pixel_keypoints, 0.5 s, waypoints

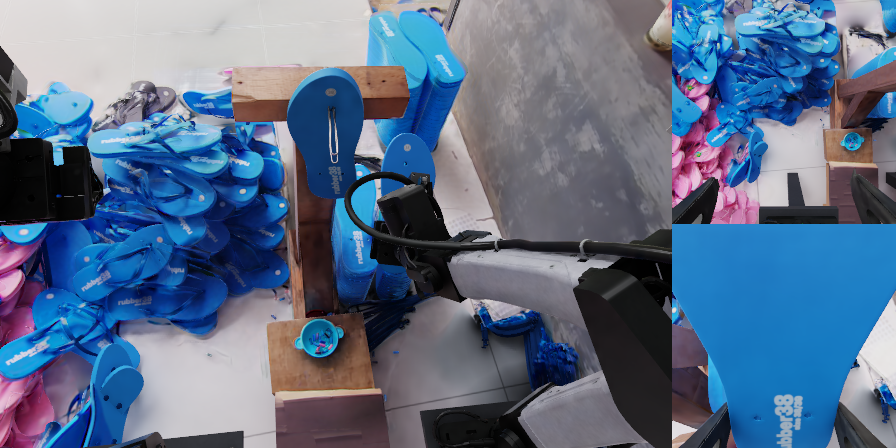R 113 24 749, -3 -14 99, 99 10 5, 70. L -287 -31 419, -9 2 100, 99 -8 9, 92. Camera 951, 5 -46 -88

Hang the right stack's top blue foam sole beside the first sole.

R565669350539557318572561321 L124431500271447500149460499
